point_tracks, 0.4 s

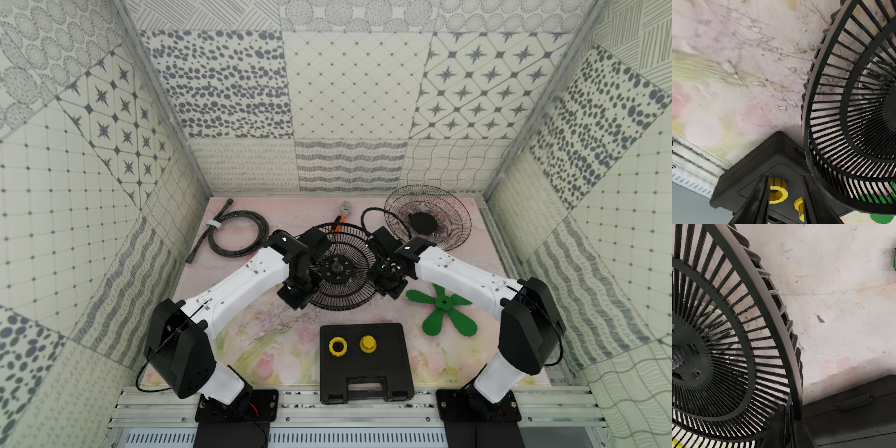R 117 185 839, -21 49 85, 76 62 -17, 4. L -81 204 773, 6 61 79, 65 -62 43, 24. Camera 875, 1 -63 -78
0: (391.9, 273.8, 0.738)
1: (373.3, 285.4, 0.841)
2: (379.8, 290.9, 0.837)
10: (298.1, 279.7, 0.679)
11: (311.3, 294.5, 0.783)
12: (299.7, 306.8, 0.763)

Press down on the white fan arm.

0: (391.9, 273.8, 0.738)
1: (373.8, 285.9, 0.841)
2: (379.2, 290.4, 0.837)
10: (286.5, 260.8, 0.708)
11: (300.8, 279.4, 0.808)
12: (292.0, 287.8, 0.795)
